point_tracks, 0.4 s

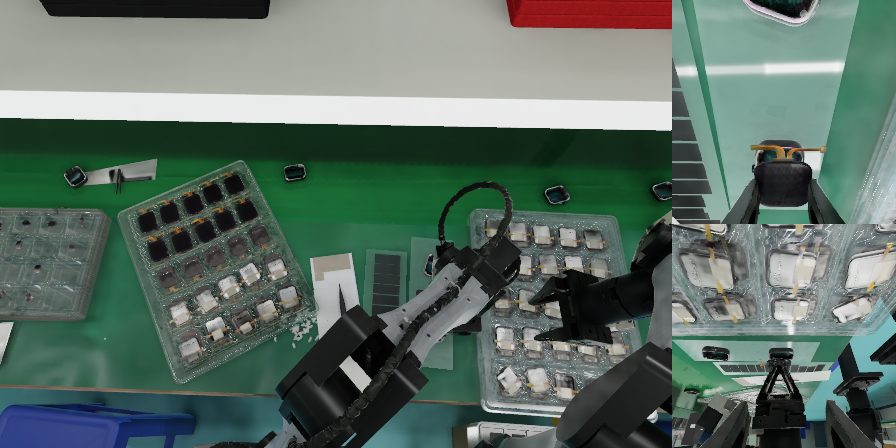R 317 149 711, -48 38 79, -3 89 -45, 53. L 180 174 799, 3 43 90, 100 4 -5, 34. Camera 836, -2 -44 -90
0: (613.6, 300.4, 0.616)
1: (535.6, 296.6, 0.727)
2: (543.5, 343.0, 0.695)
10: (452.5, 304.9, 0.691)
11: (454.1, 324.0, 0.798)
12: (423.1, 322.4, 0.801)

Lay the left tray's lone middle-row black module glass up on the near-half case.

0: (613.4, 300.3, 0.616)
1: (535.5, 296.3, 0.727)
2: (543.3, 342.9, 0.695)
10: (449.8, 308.7, 0.700)
11: (449.6, 328.2, 0.807)
12: (421.2, 326.7, 0.809)
